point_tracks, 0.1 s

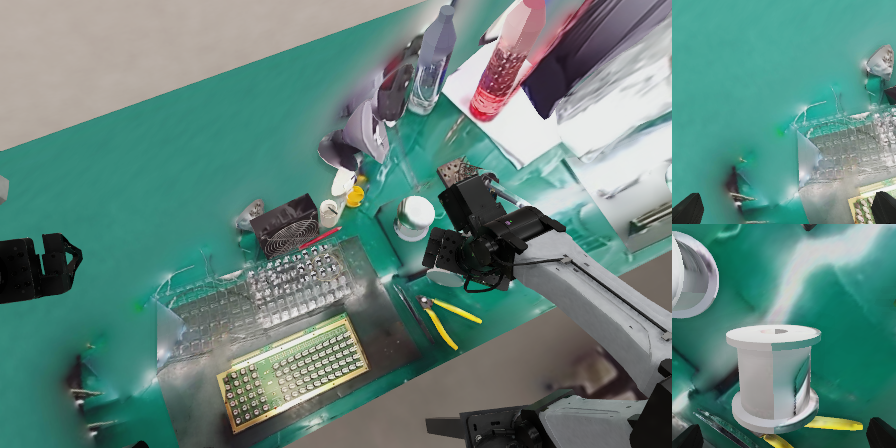R 220 70 759, 4 21 98, 95 30 -10, 93. L -372 47 525, -6 -7 100, 99 -13 5, 94. Camera 817, 0 -42 -91
0: (478.9, 253.9, 0.641)
1: (428.5, 253.7, 0.764)
2: (490.7, 273.5, 0.753)
10: (-46.1, 281.2, 0.406)
11: (82.2, 255.7, 0.528)
12: (-12.7, 267.8, 0.522)

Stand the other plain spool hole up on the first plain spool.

0: (484.5, 240.0, 0.640)
1: (427.7, 248.2, 0.757)
2: (489.9, 268.5, 0.751)
10: (-46.2, 281.3, 0.406)
11: (82.3, 255.7, 0.528)
12: (-13.0, 267.9, 0.522)
